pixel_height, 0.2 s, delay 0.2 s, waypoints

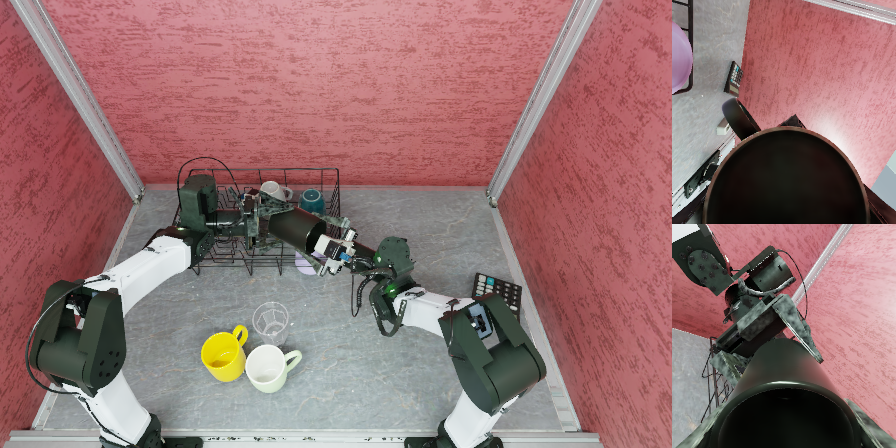R -51 611 470, -89 -17 41, 43 -59 68, 79. L -97 614 500, 99 12 10, 9 -97 24, 79. Camera 879, 1 78 63, 100 -1 0

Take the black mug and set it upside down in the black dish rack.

R308234268500500500520 L289226255499498502459
